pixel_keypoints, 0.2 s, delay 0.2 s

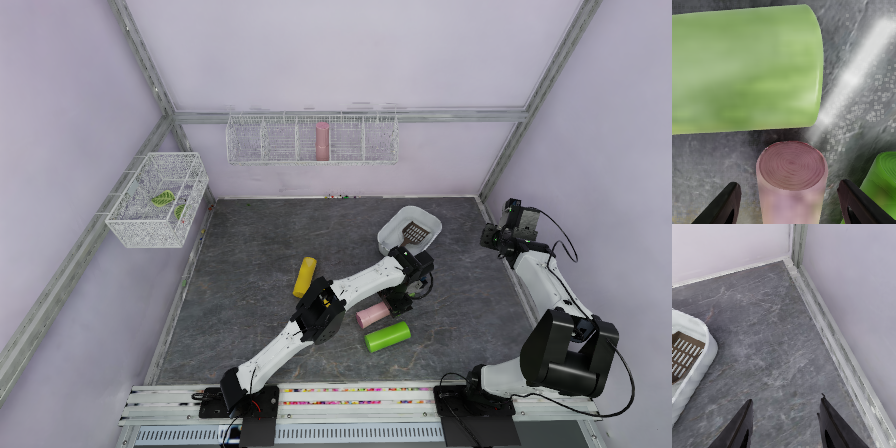R 480 32 878, 25 -13 96, 95 25 -21, 41. L 166 254 905, -3 64 77, 44 70 -57, 69. Camera 896, 0 -63 -78

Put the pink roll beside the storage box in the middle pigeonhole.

R669527500644511501669521499 L560596506558639509545607502
